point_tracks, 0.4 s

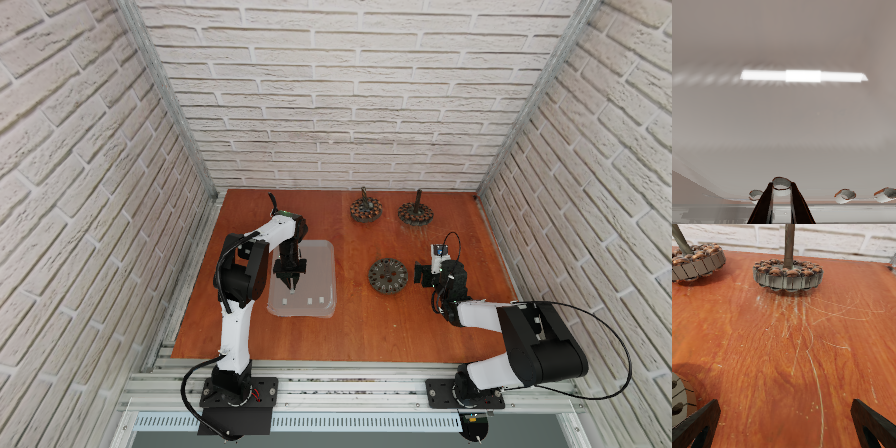R 321 133 941, 1 -40 92, 100 -6 -4, 92. L -145 206 927, 0 88 48, 100 -1 2, 11. Camera 886, 2 -63 -78
0: (443.0, 284.6, 0.831)
1: (414.2, 264.2, 0.943)
2: (447.7, 262.4, 0.939)
10: (289.4, 256.4, 0.869)
11: (297.0, 286.0, 0.927)
12: (287.5, 286.2, 0.926)

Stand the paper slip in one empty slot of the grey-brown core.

0: (443.0, 284.5, 0.831)
1: (414.2, 264.2, 0.943)
2: (447.7, 262.4, 0.939)
10: (289.7, 256.8, 0.872)
11: (298.5, 286.4, 0.929)
12: (286.0, 286.5, 0.928)
